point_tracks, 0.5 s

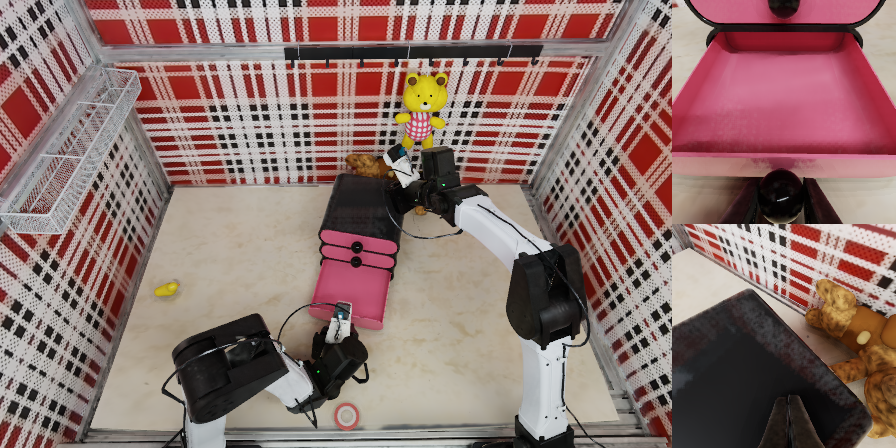R 132 -83 974, -51 -14 85, 78 -48 39, 0. L 18 242 922, 19 -37 91, 98 16 -14, 28. Camera 896, 0 -63 -77
0: (423.6, 193.9, 0.872)
1: (386.7, 192.2, 0.970)
2: (392.6, 188.6, 0.977)
10: (333.5, 362.9, 0.813)
11: (353.7, 329.5, 0.919)
12: (333.4, 325.4, 0.925)

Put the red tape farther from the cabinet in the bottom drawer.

0: (422.6, 196.3, 0.878)
1: (386.9, 195.4, 0.977)
2: (392.9, 191.9, 0.985)
10: (332.7, 367.7, 0.800)
11: (358.6, 334.8, 0.904)
12: (327.9, 328.3, 0.914)
